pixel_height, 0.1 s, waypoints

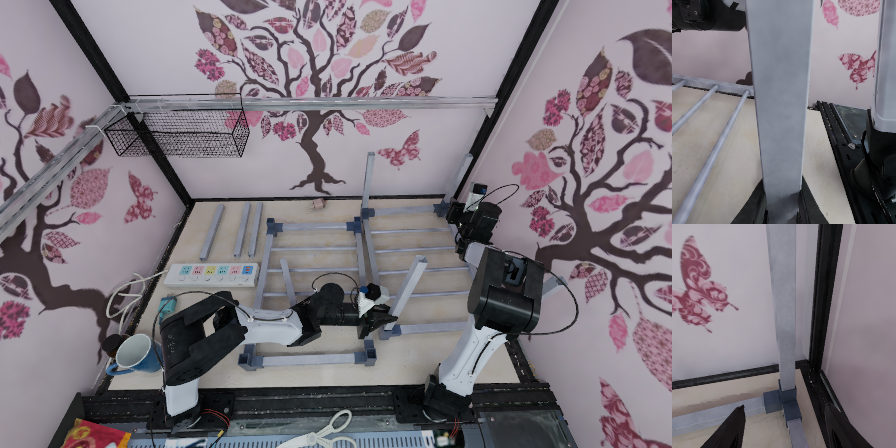R 416 615 611, 12 17 98, 99 5 -13, 57. L 139 658 242, 99 15 3, 5 -18 -98, 20. Camera 798, -1 77 64, 100 1 0

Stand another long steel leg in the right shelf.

R461201182500500500501 L394316130499499503480
